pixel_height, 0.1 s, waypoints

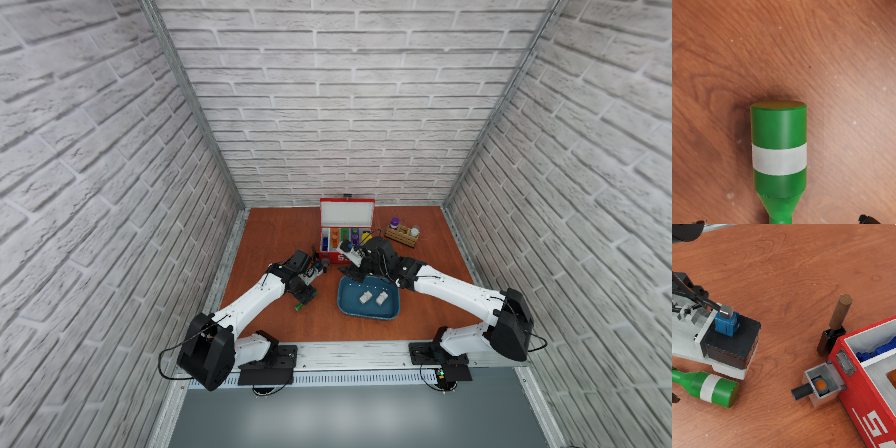R 28 685 378, -74 56 38, 44 -4 90, 51. L -115 818 326, 17 97 19, 74 0 -67, 62. Camera 906, 0 77 63, 100 0 0

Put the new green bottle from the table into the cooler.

R343263220499501499501 L307292057499500500500
